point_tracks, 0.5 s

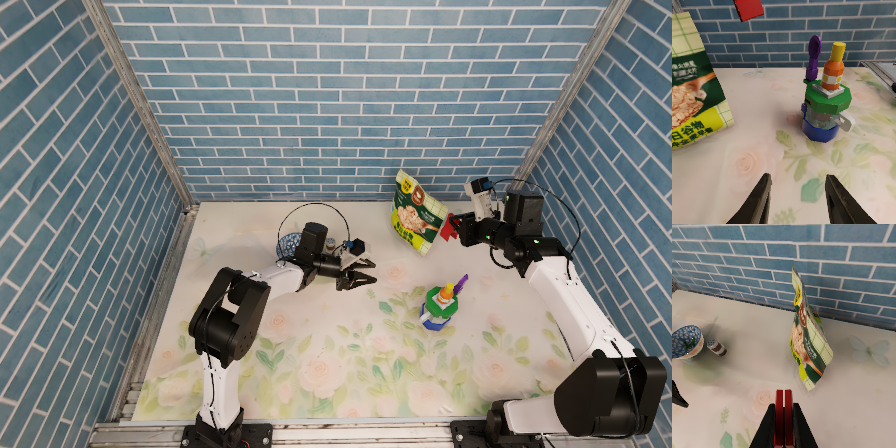R 293 -11 843, -41 -25 88, 91 -21 36, 12. L 93 127 899, 96 18 22, 0 76 -65, 41. Camera 916, 1 -63 -77
0: (495.2, 233.2, 0.738)
1: (450.1, 221.1, 0.837)
2: (460.4, 218.3, 0.849)
10: (327.4, 265.6, 0.873)
11: (372.5, 283.0, 0.879)
12: (370.9, 262.9, 0.919)

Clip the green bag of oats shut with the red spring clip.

0: (500.1, 224.9, 0.723)
1: (456.0, 205.8, 0.818)
2: (464.6, 202.7, 0.825)
10: (327.4, 265.6, 0.873)
11: (372.5, 282.9, 0.880)
12: (370.8, 263.0, 0.919)
